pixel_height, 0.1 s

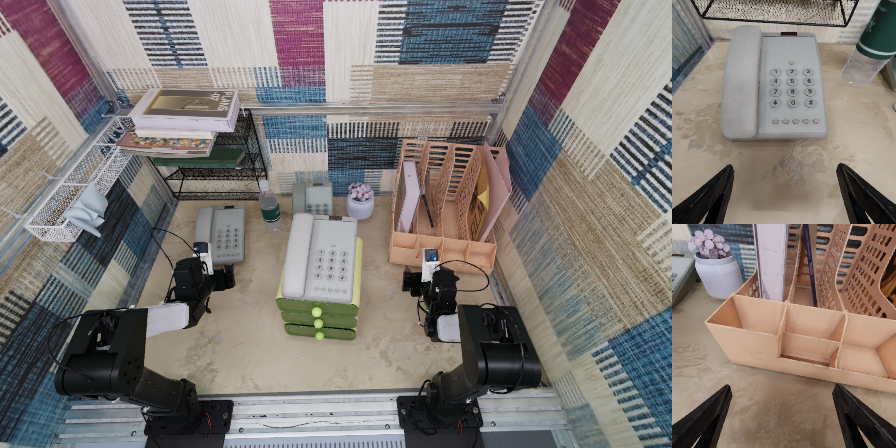R 259 819 503, 1 38 92, 100 -5 1, 94. L -375 826 511, -6 54 84, 100 -1 8, 94. Camera 896, 0 77 64, 100 1 0

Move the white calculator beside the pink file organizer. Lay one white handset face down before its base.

R414259110498480500500 L214267086500500500500
